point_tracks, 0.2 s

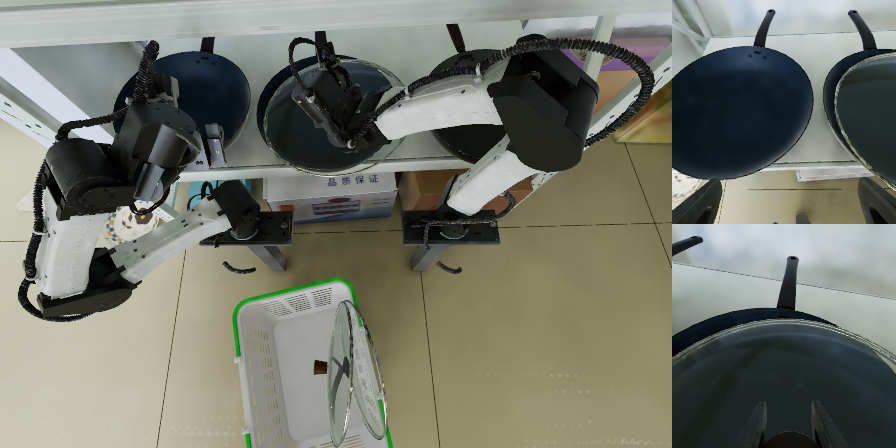R -8 -286 706, -11 -67 73, 97 -22 -5, 32. L -258 -164 589, 0 -58 82, 100 -2 -1, 94. Camera 1082, -4 -35 -94
0: (338.5, 115.1, 0.618)
1: (320.3, 94.2, 0.707)
2: (343.9, 88.4, 0.704)
10: (164.0, 160.6, 0.492)
11: (224.2, 132.0, 0.589)
12: (161.4, 133.3, 0.590)

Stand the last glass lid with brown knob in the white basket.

0: (335.3, 107.1, 0.597)
1: (323.4, 80.9, 0.680)
2: (332.8, 79.1, 0.680)
10: (163.9, 160.6, 0.492)
11: (224.2, 132.1, 0.589)
12: (161.3, 133.3, 0.590)
